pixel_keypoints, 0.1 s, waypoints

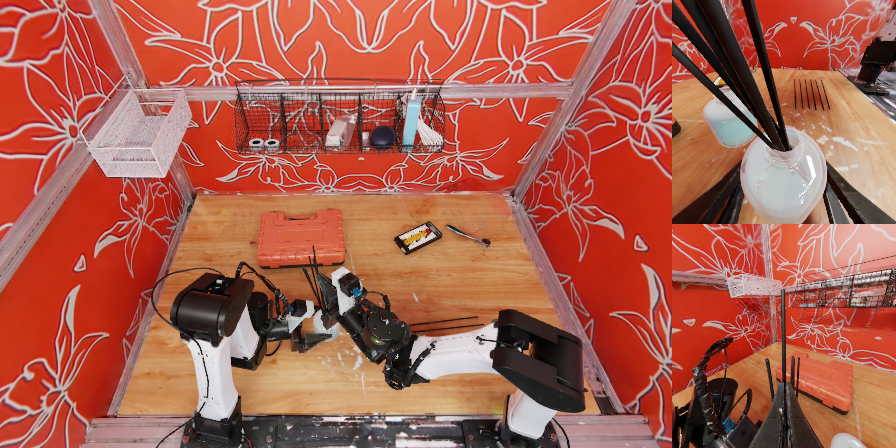R -31 120 746, -61 -67 43, 79 -44 44, 2. L -30 254 880, 97 -5 26, 21 74 -64, 67. Camera 877, 0 -65 -76

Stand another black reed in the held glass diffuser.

R522651509484589511490583507 L441656502492669507485626500
